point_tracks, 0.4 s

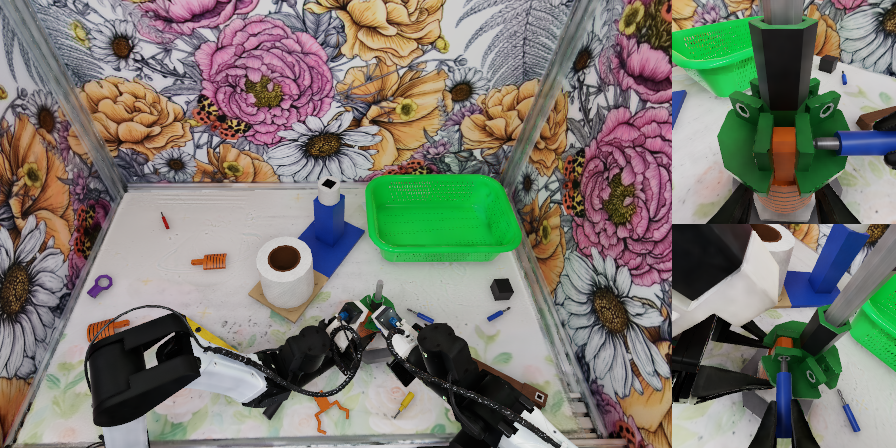R 102 214 788, -46 -21 86, 73 -65 23, 10. L 56 217 847, 71 -27 65, 66 58 -49, 44. Camera 876, 0 -65 -76
0: (430.1, 366.5, 0.685)
1: (383.4, 340.3, 0.785)
2: (394.4, 329.1, 0.792)
10: (320.3, 356.4, 0.770)
11: (373.8, 339.6, 0.832)
12: (352.7, 318.1, 0.863)

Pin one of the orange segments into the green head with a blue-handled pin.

0: (427.8, 363.8, 0.687)
1: (383.4, 336.2, 0.788)
2: (390.6, 328.9, 0.792)
10: (320.2, 356.3, 0.770)
11: (366.2, 331.8, 0.843)
12: (359.6, 325.1, 0.853)
